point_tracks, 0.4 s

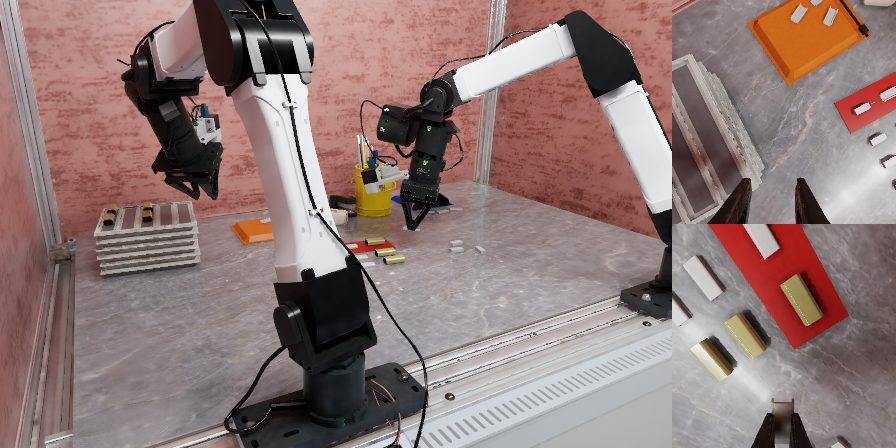R 149 -3 930, -15 91 38, 28 -33 90, 13. L -230 -55 840, 12 63 77, 98 4 -18, 32. Camera 360, 0 -95 -32
0: (426.3, 163.1, 0.885)
1: (411.5, 225.5, 0.915)
2: (413.8, 219.9, 0.945)
10: (179.7, 140.1, 0.748)
11: (218.8, 193.0, 0.835)
12: (190.8, 192.2, 0.845)

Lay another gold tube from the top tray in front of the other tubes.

0: (409.5, 168.4, 0.833)
1: (395.8, 235.0, 0.859)
2: (394.2, 230.0, 0.884)
10: (146.7, 126.1, 0.760)
11: (177.2, 182.7, 0.850)
12: (145.4, 183.9, 0.842)
